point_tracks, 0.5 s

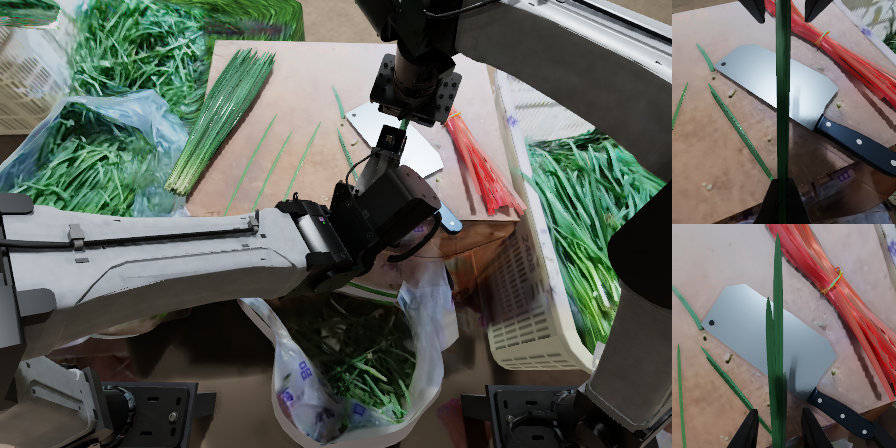R 110 -168 541, 11 7 99, 93 34 -12, 32. L 65 -46 542, 27 -40 88, 93 33 -13, 7. Camera 561, 0 -41 -91
0: (418.7, 74.6, 0.422)
1: (392.7, 107.7, 0.544)
2: (425.6, 118.0, 0.538)
10: (363.0, 226.1, 0.437)
11: (387.5, 196.5, 0.540)
12: (370.6, 190.8, 0.544)

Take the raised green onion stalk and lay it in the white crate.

0: (414.3, 78.4, 0.442)
1: (390.9, 112.6, 0.564)
2: (422.8, 121.7, 0.557)
10: (362.8, 226.3, 0.438)
11: (386.4, 196.4, 0.541)
12: (371.2, 191.4, 0.544)
